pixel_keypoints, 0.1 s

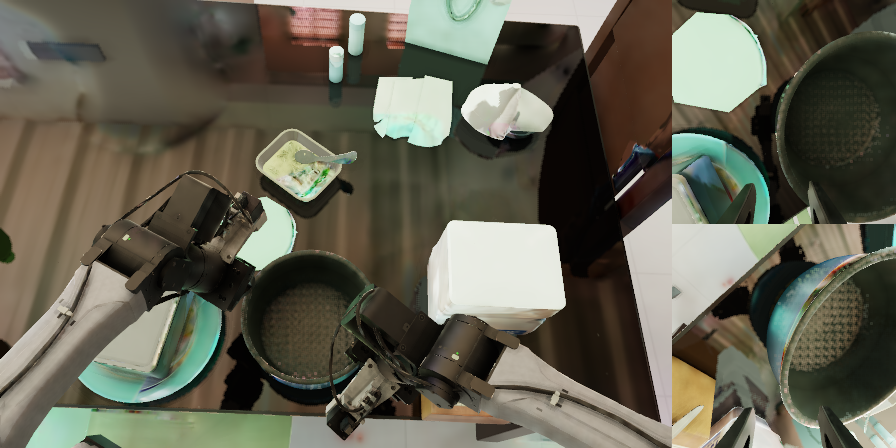R 49 185 747, -29 21 93, -72 -69 -6, 46. L -143 80 774, 27 21 94, 84 42 -34, 39. Camera 903, 2 -44 -90

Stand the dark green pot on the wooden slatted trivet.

done
